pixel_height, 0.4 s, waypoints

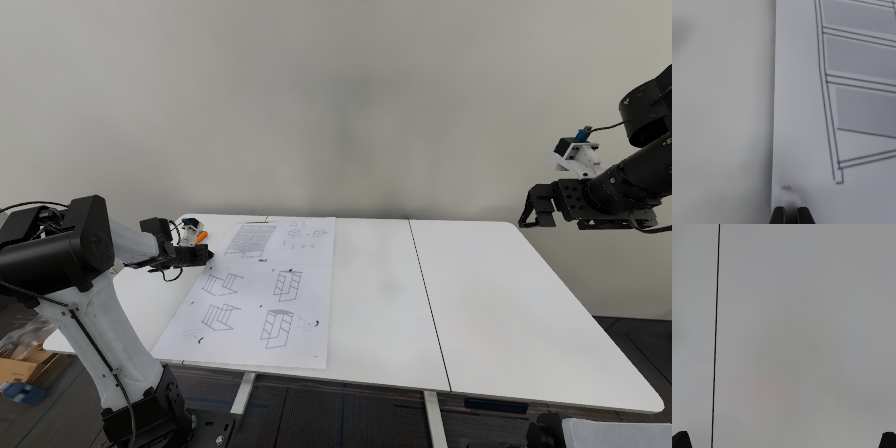R 371 256 315, 5 88 48, 100 -1 -9, 95. L -452 533 545, 13 69 71, 99 -11 -8, 8. Camera 567, -3 61 79, 100 4 0

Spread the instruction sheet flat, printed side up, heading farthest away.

R555223311 L209255035500500499492
